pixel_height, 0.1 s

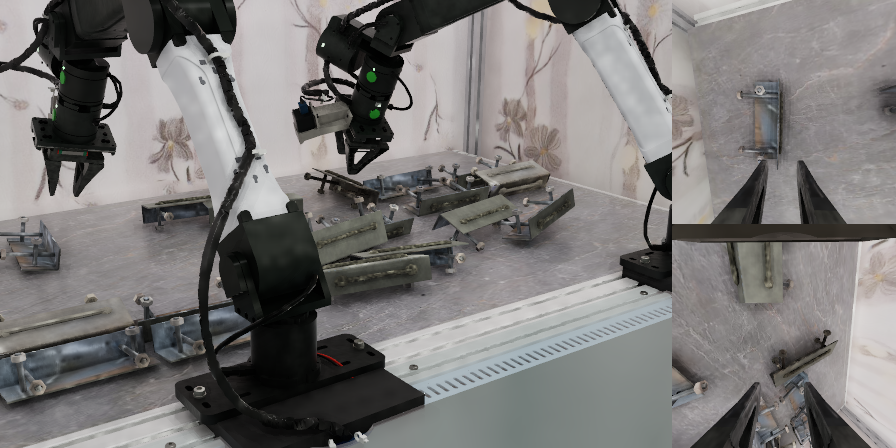R 20 304 1307, -27 88 40, -30 -47 83, 46. L -377 299 1115, -31 92 23, 87 18 47, 29. Camera 401, 0 30 95, 100 0 0

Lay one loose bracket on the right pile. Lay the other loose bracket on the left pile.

R348160093501498500499 L059191096499500502499
